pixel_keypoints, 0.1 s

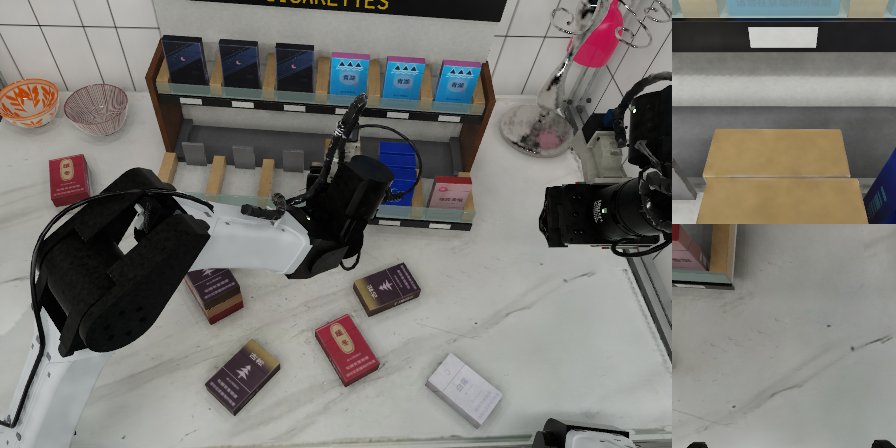R 292 -1 669, -5 11 99, 100 0 5, 68. L 11 -83 839, 2 -55 84, 100 7 1, 49. Camera 742, 5 -59 -80

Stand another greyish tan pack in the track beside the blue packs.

R791479500698499500771499500 L506481500537424500477417500
